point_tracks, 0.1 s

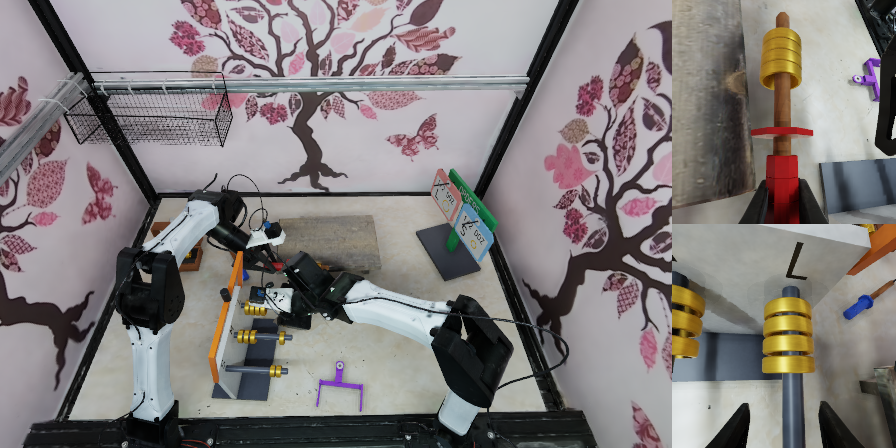R -133 205 818, -63 34 70, 5 -88 47, 50. L -166 109 894, 70 60 38, -10 62 -78, 20. Camera 889, 0 -64 -77
0: (309.1, 301.0, 0.734)
1: (278.0, 325.4, 0.801)
2: (281.7, 295.8, 0.834)
10: (234.4, 238.9, 0.848)
11: (270.0, 271.6, 0.879)
12: (273.8, 260.7, 0.910)

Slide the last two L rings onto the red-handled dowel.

0: (299.2, 299.4, 0.734)
1: (268.7, 323.6, 0.801)
2: (273.2, 294.0, 0.835)
10: (234.3, 239.0, 0.848)
11: (271.0, 268.9, 0.886)
12: (272.9, 263.4, 0.902)
